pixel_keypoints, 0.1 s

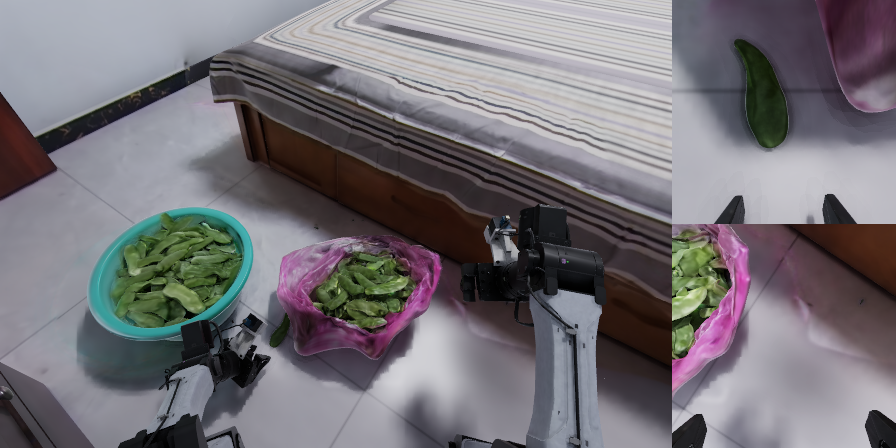R 298 121 672, 1 26 96, 100 1 -2, 95. L -189 322 850, 46 13 88, 79 39 -47, 47. Camera 890, 0 -67 -75

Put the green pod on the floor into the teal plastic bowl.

R682583500 L386703500429692508412671499
